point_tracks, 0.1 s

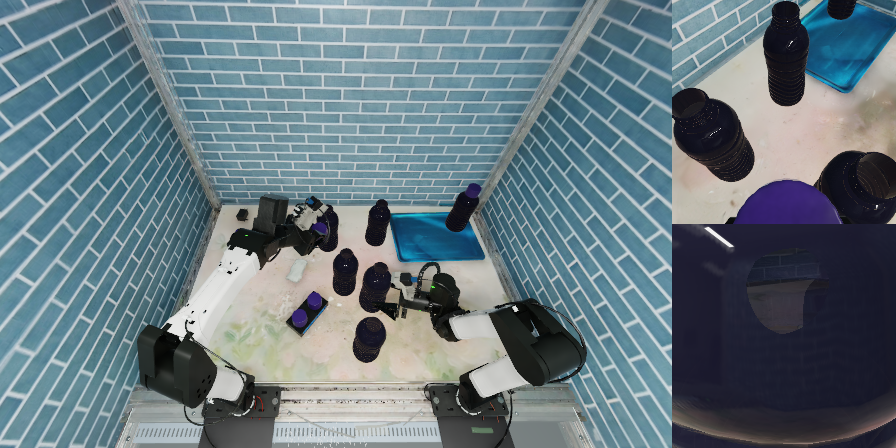R 126 204 816, -96 -13 26, 27 -73 63, 74. L -52 24 775, 61 -5 79, 66 59 -47, 45. Camera 882, 2 -65 -76
0: (420.0, 300.6, 0.784)
1: (375.4, 306.9, 0.786)
2: (380.9, 278.9, 0.845)
10: (285.7, 236.0, 0.680)
11: (325.0, 239.6, 0.760)
12: (310.6, 225.7, 0.791)

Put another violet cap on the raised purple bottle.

0: (420.0, 300.6, 0.784)
1: (376.6, 300.7, 0.798)
2: (379.8, 284.4, 0.833)
10: (289.7, 242.7, 0.639)
11: (325.6, 239.7, 0.729)
12: (320.7, 235.2, 0.739)
